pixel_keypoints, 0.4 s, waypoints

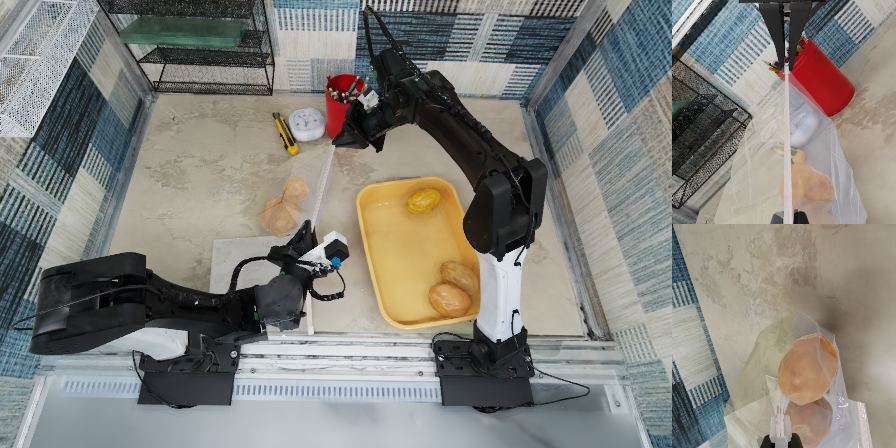R 6 -181 807, -70 23 68, 68 50 53, 7. L -55 7 723, 19 -85 49, 67 47 57, 2. Camera 832, 2 -46 -89

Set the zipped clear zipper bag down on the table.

R546336510501365513507372509 L455590504474508501468502506
